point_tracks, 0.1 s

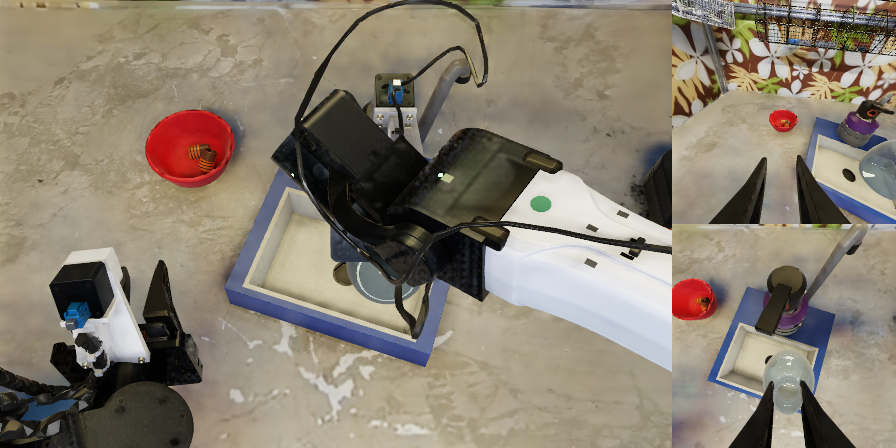R 47 -10 603, 1 -9 100, 100 -1 -1, 25. L -168 47 564, -7 -78 62, 99 -10 -2, 30. Camera 696, 0 -48 -88
0: (397.8, 225.0, 0.483)
1: (363.0, 213.7, 0.603)
2: (411.5, 213.4, 0.603)
10: (123.6, 411.3, 0.489)
11: (170.6, 275.4, 0.563)
12: (113.8, 281.1, 0.564)

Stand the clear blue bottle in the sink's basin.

0: (401.2, 216.8, 0.475)
1: (366.0, 203.8, 0.594)
2: (408.0, 203.7, 0.594)
10: (118.9, 414.2, 0.495)
11: (164.2, 280.4, 0.571)
12: (106.0, 284.9, 0.569)
